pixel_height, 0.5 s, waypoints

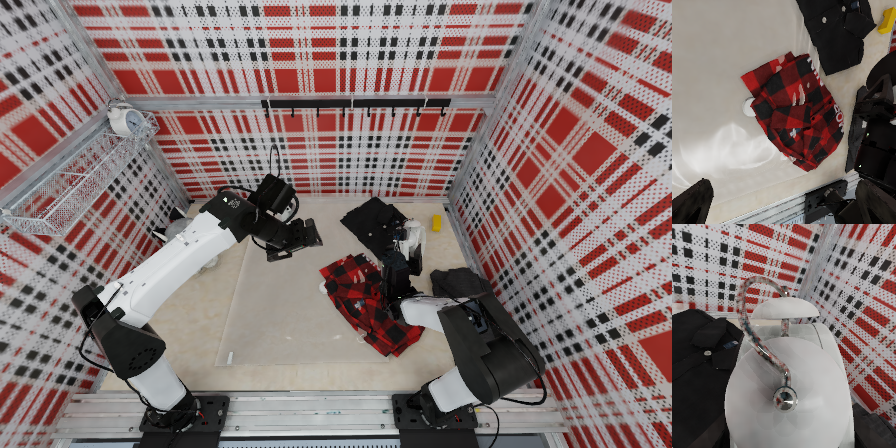R 225 637 450, 48 16 86, 85 -33 -41, 57. L -86 539 376, 44 86 25, 88 -47 6, 92. Camera 793, 0 76 65, 100 1 0

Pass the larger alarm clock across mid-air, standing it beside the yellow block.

R447235116491537512459 L304248253500500500501
